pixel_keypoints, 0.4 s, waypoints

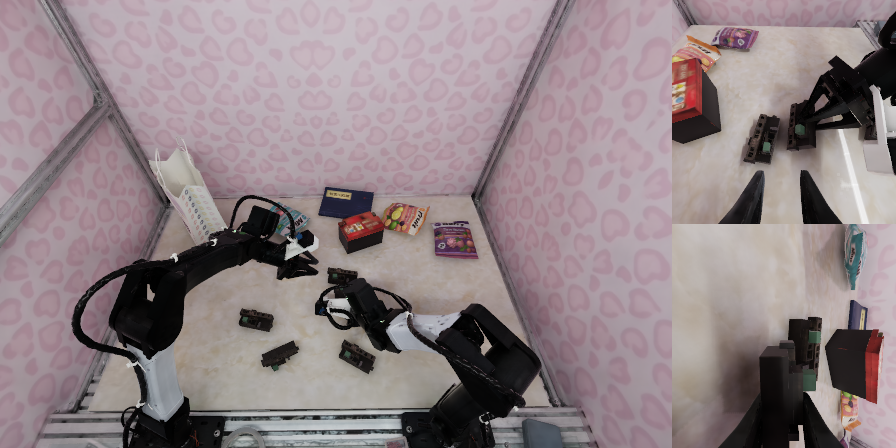R 39 201 918, -26 -12 96, 3 -99 -12, 30. L -62 116 887, 85 34 41, 1 75 -66, 31. Camera 880, -1 -65 -76

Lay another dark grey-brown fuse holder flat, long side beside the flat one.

R528632508514612505513602508 L436544500477578497478550503
